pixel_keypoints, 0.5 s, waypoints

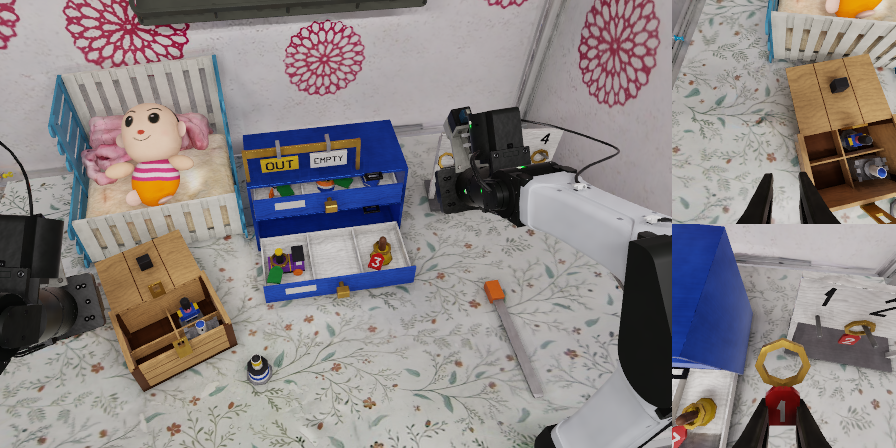R 189 -63 842, -12 -10 99, 97 -20 10, 21. L -342 108 678, -20 9 97, 94 -27 22, 21. Camera 745, 0 -66 -76

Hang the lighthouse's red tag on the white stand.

R650422522618408519635408515 L208635500257616501221631499
